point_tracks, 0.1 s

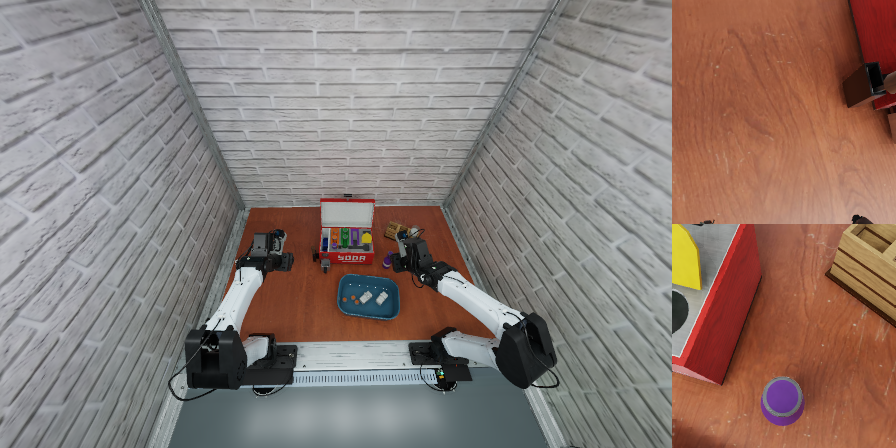R 247 131 872, -16 -8 98, 97 -18 15, 48. L -203 140 859, 16 8 98, 98 9 -17, 56. Camera 906, 0 -63 -77
0: (412.0, 264.4, 0.755)
1: (389.0, 258.1, 0.867)
2: (404.6, 254.7, 0.877)
10: (271.2, 262.1, 0.741)
11: (294.1, 260.3, 0.853)
12: (276.2, 258.1, 0.866)

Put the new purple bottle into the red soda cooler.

0: (409.5, 262.7, 0.771)
1: (387.2, 256.8, 0.884)
2: (402.6, 253.6, 0.894)
10: (271.2, 262.1, 0.741)
11: (294.2, 260.3, 0.853)
12: (276.2, 258.1, 0.866)
